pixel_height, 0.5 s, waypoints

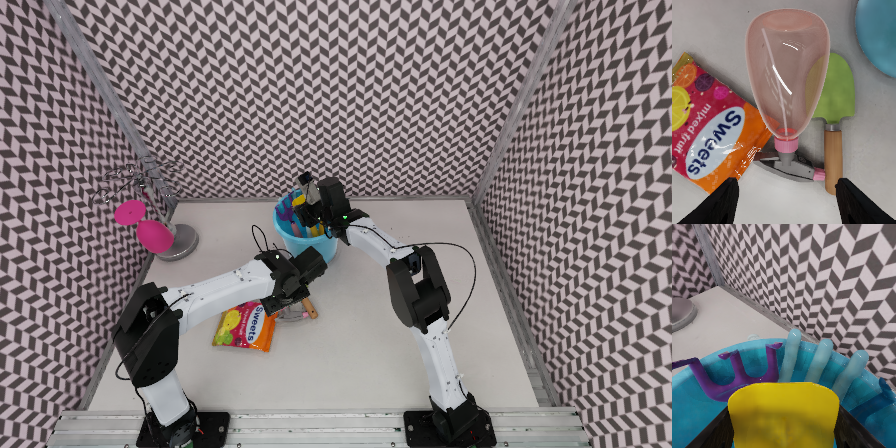R -108 693 659, -60 44 67, 74 0 67, 67. L -154 772 395, -21 92 34, 86 1 51, 70. Camera 881, -1 77 64, 100 1 0

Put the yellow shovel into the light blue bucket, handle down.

R303204189501500501489 L283297109500500500501
